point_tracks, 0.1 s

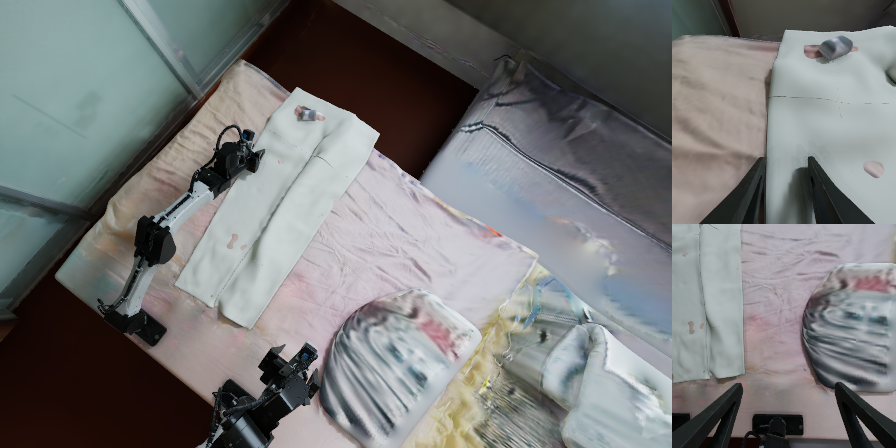R -93 335 839, 27 -24 93, 81 58 -9, 94. L -286 -272 1241, 40 -59 70, 88 47 -11, 44. Camera 1194, -1 -17 -99
0: (277.0, 395.1, 0.727)
1: (279.8, 346.4, 0.844)
2: (316.9, 375.2, 0.834)
10: (237.3, 164.5, 1.156)
11: (264.8, 153.1, 1.237)
12: (249.7, 145.2, 1.244)

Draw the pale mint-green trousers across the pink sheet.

10: (236.8, 164.0, 1.156)
11: (264.2, 152.3, 1.237)
12: (248.6, 144.3, 1.243)
